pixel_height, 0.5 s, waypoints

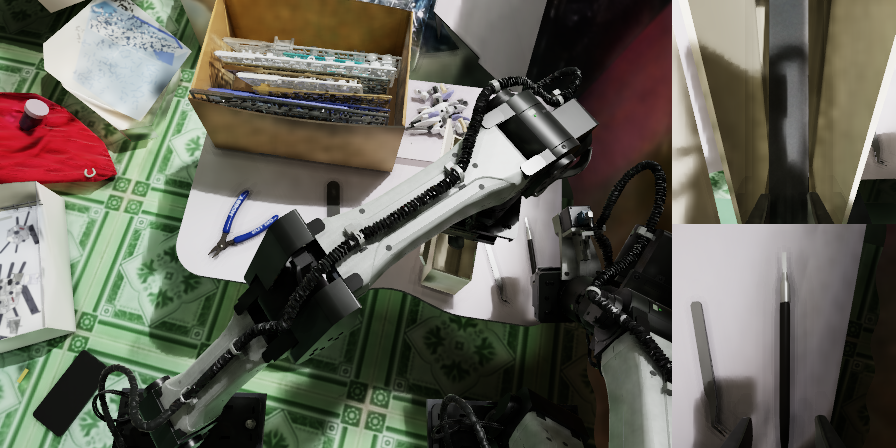R 291 678 140, -1 91 42, 100 0 2, 35. L 155 623 202, -4 100 -2, 97 3 -24, 21. Camera 729, -2 95 32, 100 2 0

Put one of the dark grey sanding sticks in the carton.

R549282051500500500501 L461224111507498498515
